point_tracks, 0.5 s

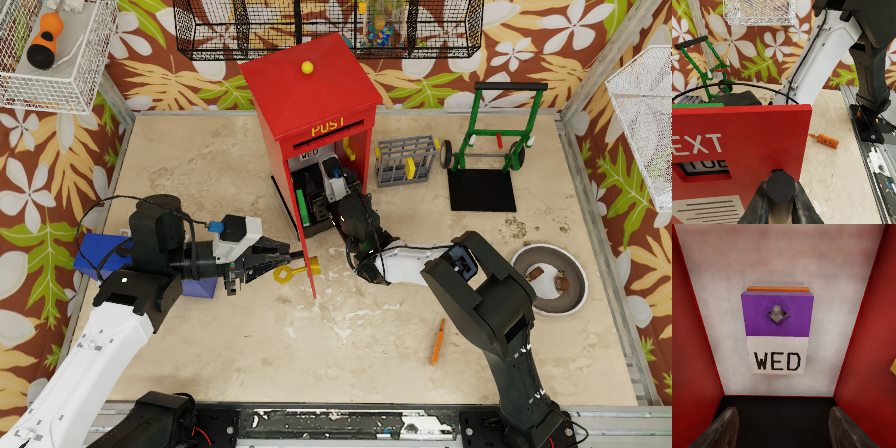R -30 -108 872, -42 -76 50, 91 -39 16, 60. L -83 46 649, 97 -6 24, 17 88 -45, 16. Camera 855, -2 -45 -89
0: (346.0, 215.5, 0.812)
1: (304.2, 179.9, 0.866)
2: (338.8, 165.6, 0.878)
10: (202.8, 259.7, 0.620)
11: (284.2, 264.3, 0.641)
12: (281.7, 243.1, 0.658)

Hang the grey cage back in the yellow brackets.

0: (387.2, 250.3, 0.768)
1: (344.4, 208.0, 0.826)
2: (381.4, 195.7, 0.838)
10: (202.9, 259.7, 0.620)
11: (283.8, 259.8, 0.645)
12: (282.3, 247.5, 0.654)
